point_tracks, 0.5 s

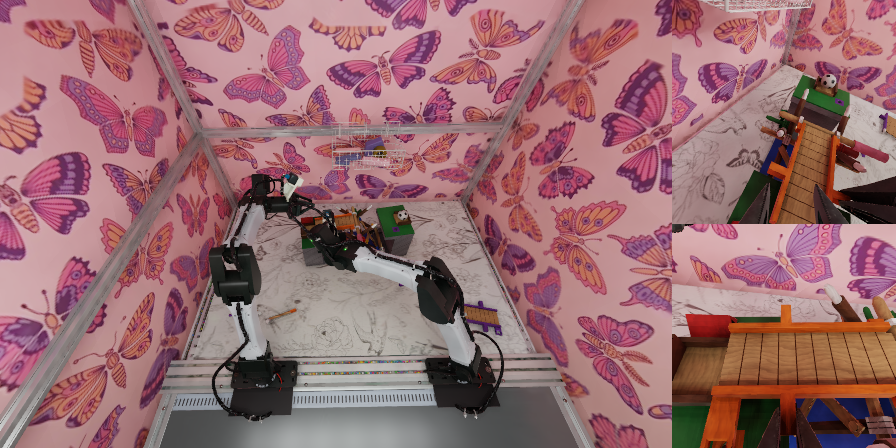R -22 34 890, -8 -35 93, 99 -14 3, 10. L -93 -74 877, 91 -6 42, 38 53 -76, 29. Camera 886, -1 -64 -77
0: (332.2, 247.3, 0.778)
1: (326.2, 233.6, 0.889)
2: (334.1, 232.5, 0.890)
10: (277.1, 204.5, 0.827)
11: (312.5, 206.7, 0.859)
12: (308.4, 200.5, 0.895)

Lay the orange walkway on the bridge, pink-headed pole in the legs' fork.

0: (331.3, 250.0, 0.788)
1: (327.2, 236.2, 0.900)
2: (332.5, 235.4, 0.900)
10: (277.2, 204.6, 0.827)
11: (312.6, 206.8, 0.858)
12: (308.4, 200.5, 0.896)
